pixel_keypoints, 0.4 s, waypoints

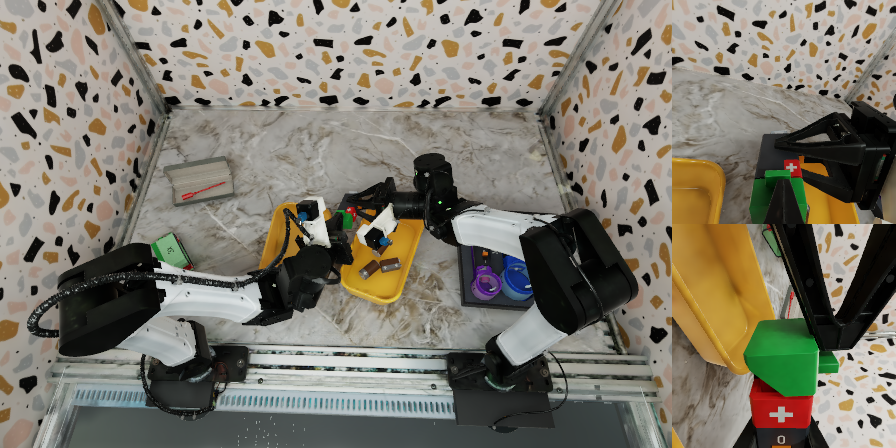R 41 -41 822, -90 -3 44, -29 -72 -64, 27. L 6 -11 766, 35 -73 59, 88 5 -47, 0. Camera 842, -2 -50 -87

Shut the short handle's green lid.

R570475490515487474512471483 L481563516507494519499494518
